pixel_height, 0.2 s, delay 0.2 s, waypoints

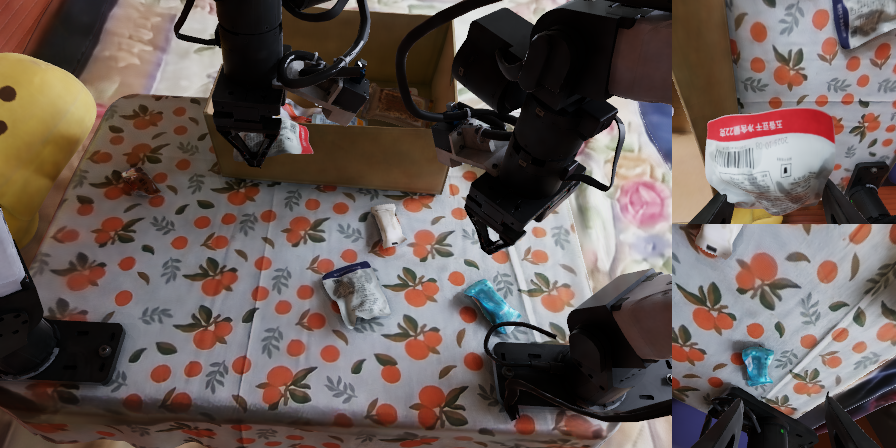R 190 459 320, 3 100 2, 75 -4 66, 57. L -85 407 408, -6 100 -5, -5 -5 -100, 58. Camera 557, 0 81 58, 100 0 0

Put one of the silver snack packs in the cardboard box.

R504249087498509502498 L249111175505503494497
